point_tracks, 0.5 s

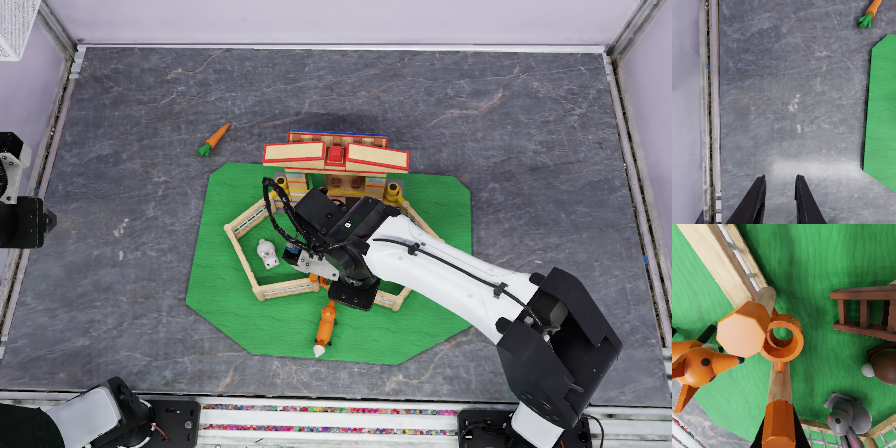R 34 101 820, 1 38 93, 32 -88 35, 8. L -423 -5 730, 4 -4 100, 100 1 -4, 22. Camera 863, -2 -38 -93
0: (359.4, 264.3, 0.709)
1: (354.6, 294.9, 0.815)
2: (359.9, 279.0, 0.825)
10: (-20.4, 223.7, 0.611)
11: (55.2, 220.8, 0.730)
12: (26.8, 220.5, 0.731)

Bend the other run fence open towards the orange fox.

0: (359.2, 265.9, 0.713)
1: (354.5, 299.3, 0.818)
2: (362.2, 276.1, 0.832)
10: (-20.4, 223.6, 0.611)
11: (55.6, 220.7, 0.730)
12: (26.7, 220.4, 0.731)
